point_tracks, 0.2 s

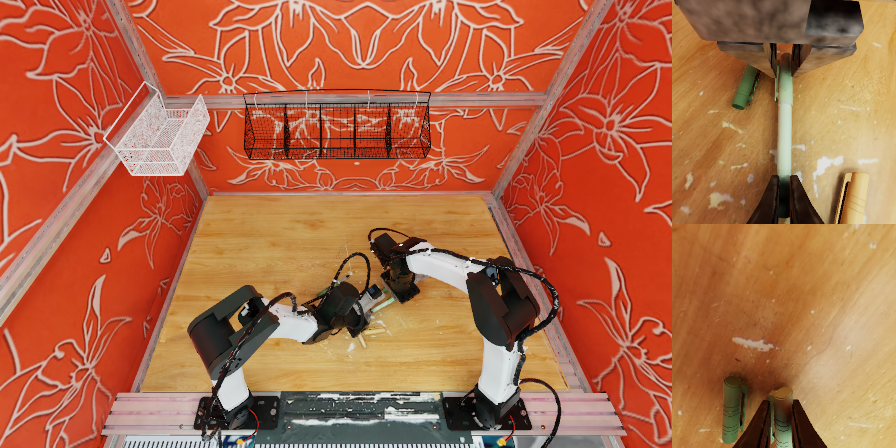R 187 215 932, 10 58 81, 51 67 -54, 16. L 95 258 896, 66 13 74, 50 66 -56, 9. Camera 877, -1 -64 -77
0: (400.7, 277.7, 0.835)
1: (394.3, 290.5, 0.941)
2: (401.6, 299.9, 0.922)
10: (342.1, 316.6, 0.807)
11: (371.5, 316.6, 0.888)
12: (366.0, 308.6, 0.904)

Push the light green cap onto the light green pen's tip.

0: (400.2, 279.8, 0.838)
1: (391.4, 290.9, 0.949)
2: (402.3, 304.8, 0.920)
10: (341.9, 318.0, 0.811)
11: (374.0, 321.0, 0.884)
12: (363.7, 306.1, 0.914)
